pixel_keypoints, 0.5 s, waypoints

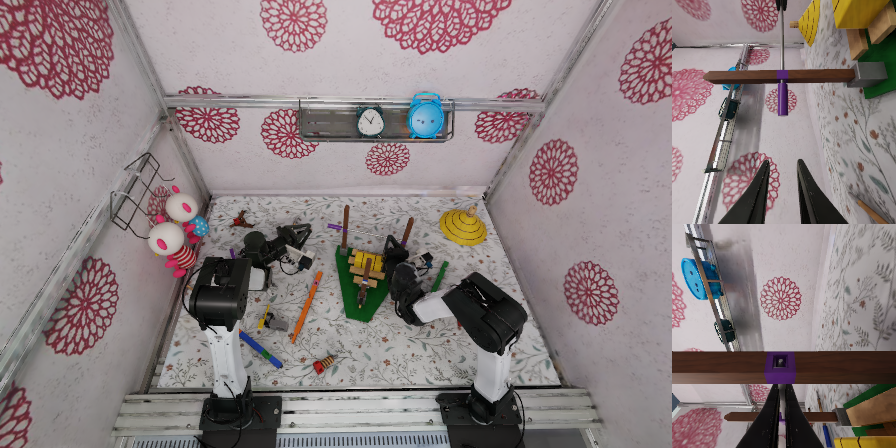R 169 47 934, -4 -79 62, -2 62 79, 6. L -92 16 950, 77 -50 41, -3 60 80, 29. Camera 909, 2 -62 -79

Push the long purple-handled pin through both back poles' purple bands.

R562574499556521503555525495 L440538500472515504471500496
